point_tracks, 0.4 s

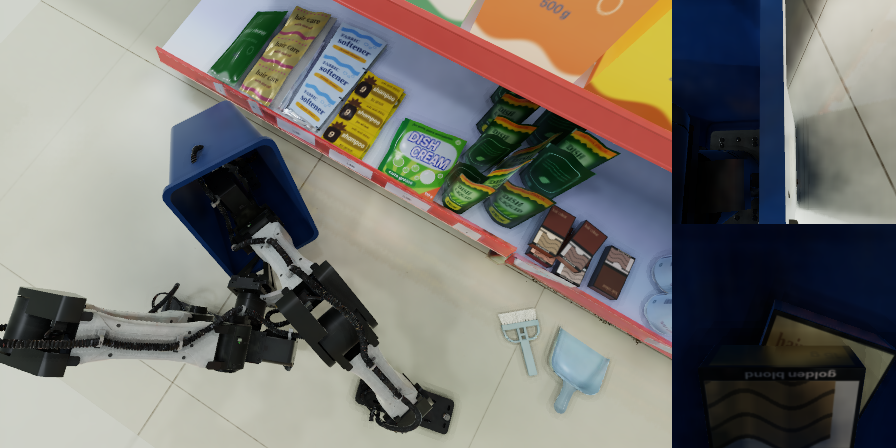R -252 -134 849, -44 -64 63, 87 -49 10, 44. L -145 65 752, 14 -86 49, 16 51 84, 6. Camera 861, 0 -23 -97
0: (239.0, 196.7, 0.774)
1: (211.7, 171.8, 0.846)
2: (237.1, 158.3, 0.852)
10: (248.2, 314.8, 0.693)
11: (265.9, 259.1, 0.763)
12: (261.6, 253.3, 0.741)

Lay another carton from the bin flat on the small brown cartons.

0: (247.3, 212.7, 0.720)
1: (226.8, 179.6, 0.795)
2: (235.2, 175.1, 0.797)
10: (248.2, 314.8, 0.693)
11: (265.4, 258.4, 0.760)
12: (262.2, 254.1, 0.743)
